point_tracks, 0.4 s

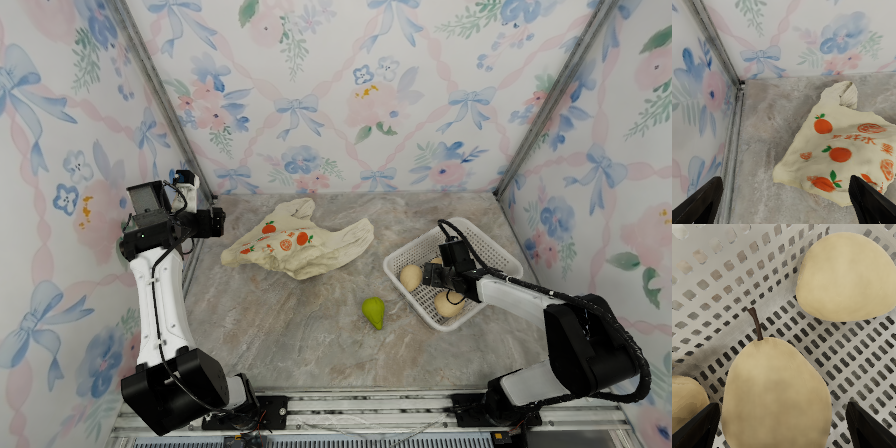R 326 155 921, 7 8 99, 99 10 -8, 88. L -328 -21 742, 1 -24 97, 100 3 0, 91. Camera 865, -1 -64 -77
0: (454.4, 278.6, 0.802)
1: (424.1, 272.6, 0.926)
2: (460.1, 276.6, 0.917)
10: (178.0, 227.5, 0.626)
11: (225.7, 216.1, 0.742)
12: (180.8, 214.7, 0.743)

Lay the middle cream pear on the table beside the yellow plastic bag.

0: (451.4, 276.4, 0.821)
1: (421.0, 270.4, 0.944)
2: (456.1, 273.6, 0.938)
10: (178.0, 227.6, 0.626)
11: (225.8, 216.2, 0.742)
12: (180.9, 214.8, 0.743)
